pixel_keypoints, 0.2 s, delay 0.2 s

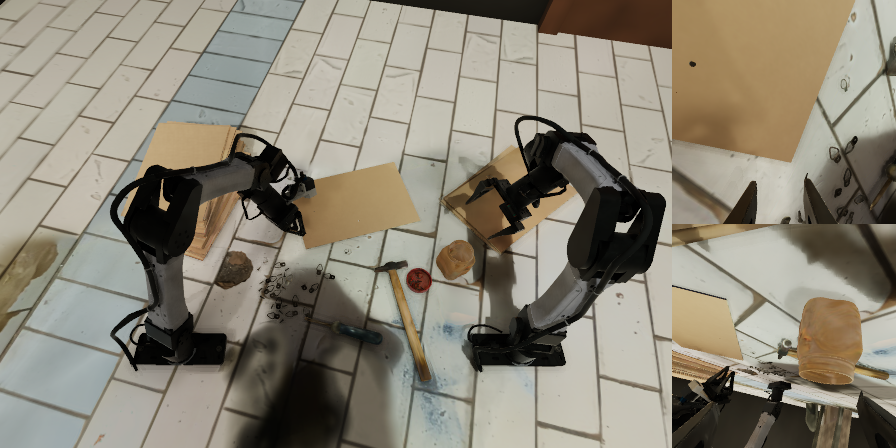R 344 -13 921, -58 51 63, 45 85 -28, 91. L -99 15 1012, 51 58 63, 57 32 -76, 30. Camera 932, 0 -50 -86

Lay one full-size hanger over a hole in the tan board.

R690449500631460501659524499 L452477468475532481467510483
